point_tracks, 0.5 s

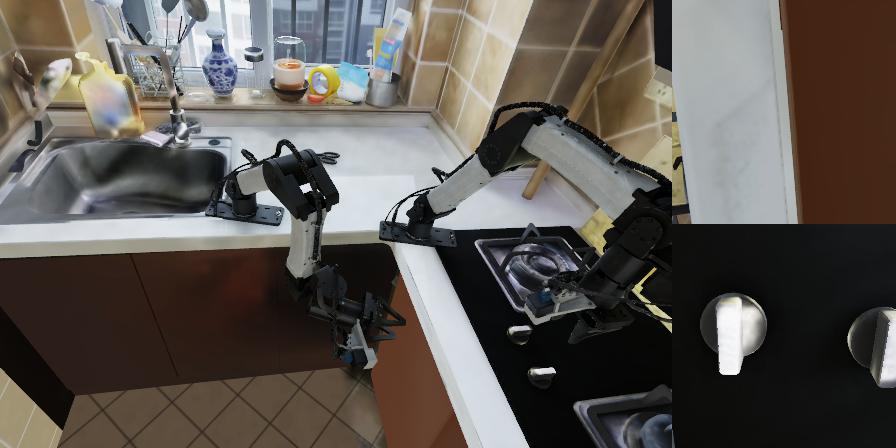R 400 178 659, -15 75 64, -19 -66 73, 44. L 128 226 822, 95 32 8, -29 70 66, 51. Camera 663, 8 -75 -65
0: (608.3, 281.4, 0.582)
1: (578.4, 343.2, 0.636)
2: (554.9, 311.4, 0.683)
10: (343.0, 311.8, 0.813)
11: (389.0, 336.5, 0.846)
12: (401.8, 319.6, 0.799)

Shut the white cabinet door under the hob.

0: (608.4, 281.4, 0.582)
1: (578.6, 343.4, 0.635)
2: (554.7, 311.1, 0.683)
10: (342.6, 312.1, 0.814)
11: (388.1, 337.3, 0.848)
12: (401.3, 320.9, 0.800)
